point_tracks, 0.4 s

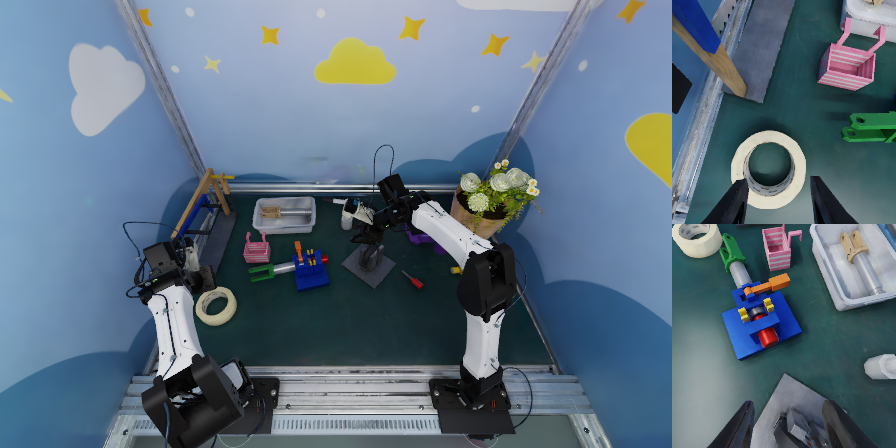R 60 29 867, -69 36 63, 19 -75 64, 47. L -375 156 791, -11 10 99, 96 -25 13, 46. Camera 870, 0 -65 -76
0: (386.1, 218.9, 0.792)
1: (353.5, 241.7, 0.846)
2: (356.6, 225.2, 0.889)
10: (186.0, 283.7, 0.673)
11: (215.8, 275.7, 0.796)
12: (191.9, 282.1, 0.787)

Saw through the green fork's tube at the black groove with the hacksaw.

0: (386.0, 218.9, 0.792)
1: (353.5, 241.7, 0.846)
2: (356.6, 225.3, 0.889)
10: (149.0, 264.0, 0.597)
11: (191.7, 263.8, 0.716)
12: (169.4, 265.2, 0.716)
